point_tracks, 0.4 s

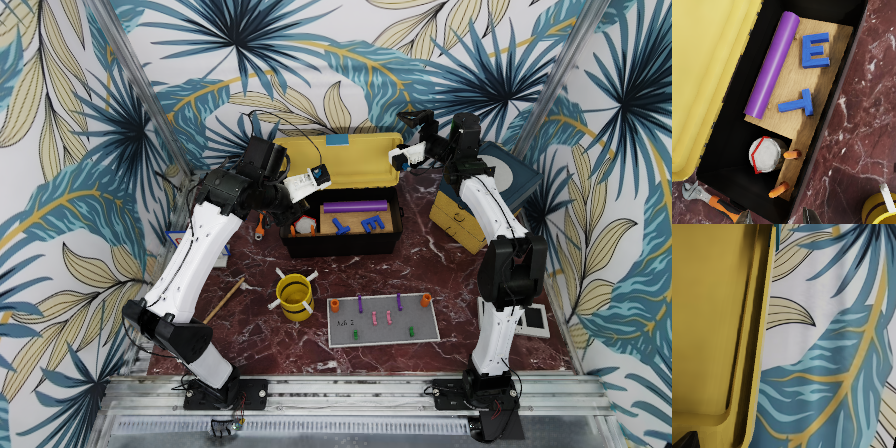R 171 -240 932, -69 -49 54, -12 -65 -75, 93. L -76 -47 805, 43 5 90, 40 88 -24, 23. Camera 974, -2 -56 -83
0: (440.4, 149.1, 0.867)
1: (401.3, 149.4, 0.974)
2: (401.9, 112.5, 0.890)
10: (270.5, 196.8, 0.697)
11: (306.1, 211.3, 0.800)
12: (298.7, 194.6, 0.811)

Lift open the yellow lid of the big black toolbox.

0: (443.2, 150.6, 0.860)
1: (403.2, 150.7, 0.967)
2: (404.1, 113.7, 0.882)
10: (270.5, 196.7, 0.697)
11: (306.1, 211.4, 0.800)
12: (298.7, 194.5, 0.811)
